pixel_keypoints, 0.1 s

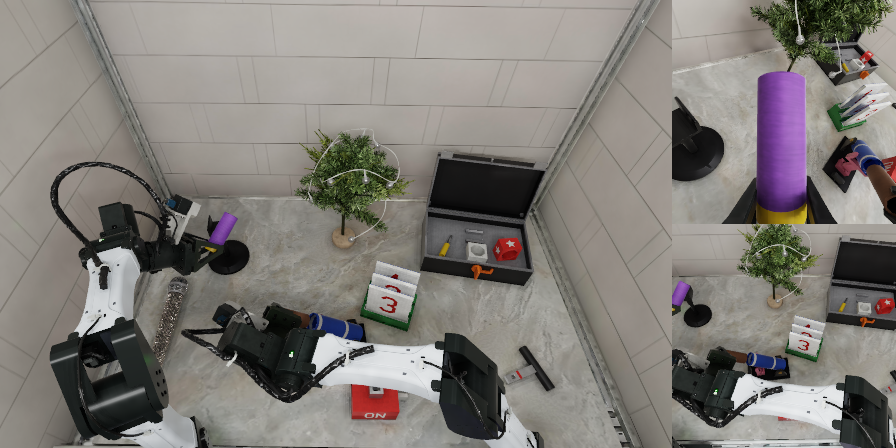R -130 184 813, -20 -29 94, -49 86 16, 32. L -263 50 847, 68 -10 73, 72 27 -63, 32. Camera 922, 1 -65 -76

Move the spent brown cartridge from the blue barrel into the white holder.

R437681496441621499432642497 L323548500383539506374531494
